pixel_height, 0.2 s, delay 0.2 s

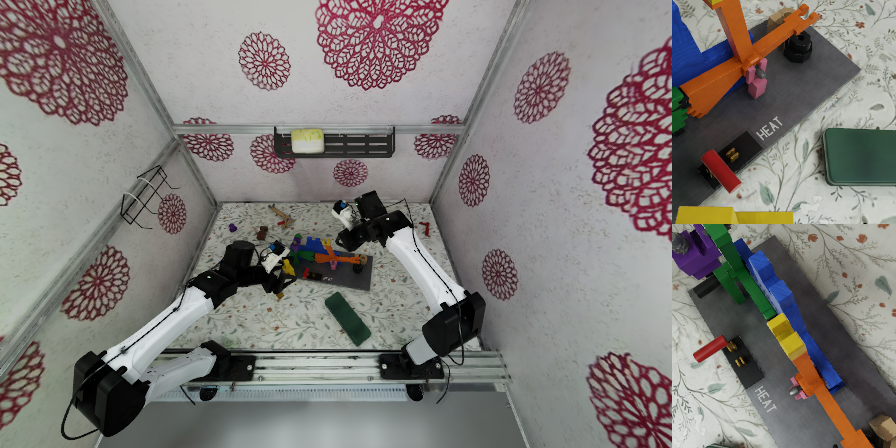R 22 620 449, -52 78 35, 68 13 72, 37. L -156 684 360, 70 59 39, 57 -15 -80, 61. Camera 887, 0 77 64, 100 0 0

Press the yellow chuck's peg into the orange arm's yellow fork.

R343239267500500500499 L296263226542524505459
